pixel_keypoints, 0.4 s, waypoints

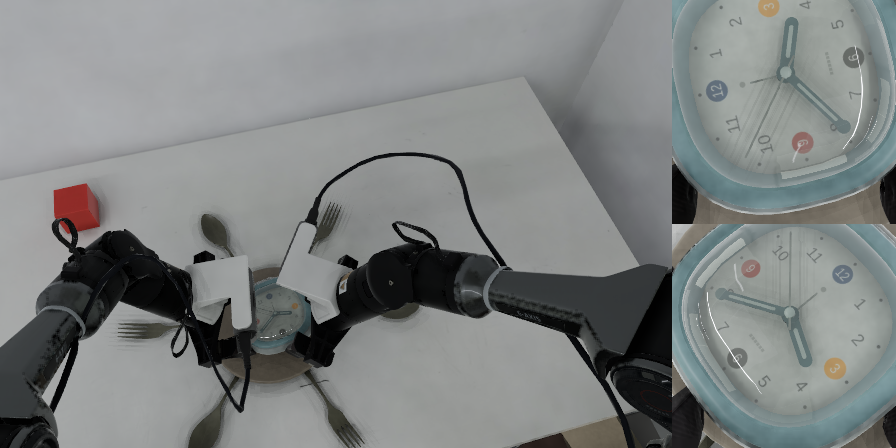R -37 129 752, -50 36 79, 29 -79 54, 77. L -127 128 756, 48 38 79, 16 85 -51, 78. Camera 770, 0 -53 -85

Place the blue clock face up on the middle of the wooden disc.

R509615505448690507469596500 L348619536411705532406609529
